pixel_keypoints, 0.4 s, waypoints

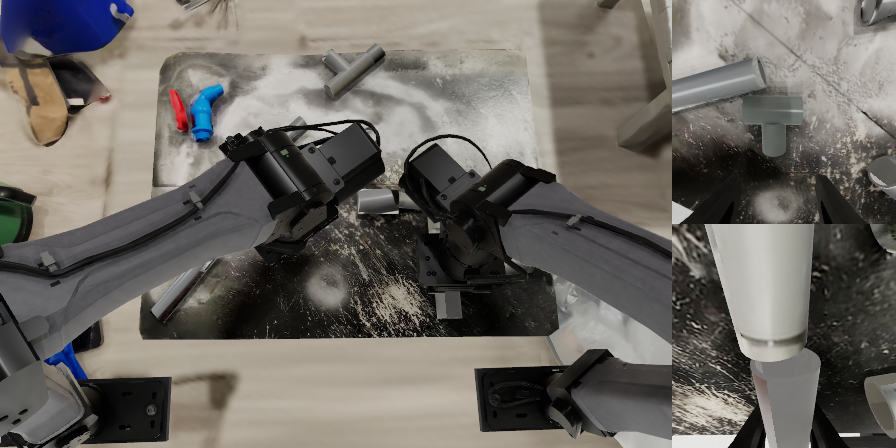R 151 76 696, 0 39 92, 100 -1 1, 31. L -63 2 668, -10 12 99, 78 -60 15, 55. Camera 712, 2 -26 -97

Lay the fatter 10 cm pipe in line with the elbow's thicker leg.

R629534502601580502615580502 L452483507471479506429526504
